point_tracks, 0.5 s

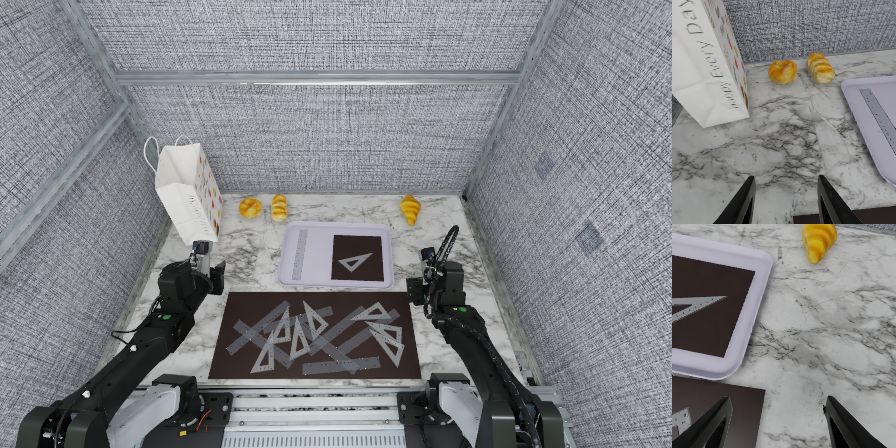R 242 158 865, -6 -17 98, 99 -14 4, 70. L -335 111 844, 4 -43 90, 99 12 1, 44. Camera 876, 0 -64 -77
0: (437.8, 296.8, 0.747)
1: (405.6, 282.1, 0.863)
2: (436.6, 277.4, 0.867)
10: (194.9, 291.4, 0.735)
11: (226.4, 265.5, 0.844)
12: (203.2, 262.8, 0.843)

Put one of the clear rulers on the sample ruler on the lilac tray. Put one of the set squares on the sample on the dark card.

0: (413.0, 330.6, 0.686)
1: (390.4, 357.7, 0.764)
2: (416.7, 337.6, 0.795)
10: (238.3, 300.6, 0.712)
11: (262.0, 324.0, 0.798)
12: (248.0, 307.9, 0.826)
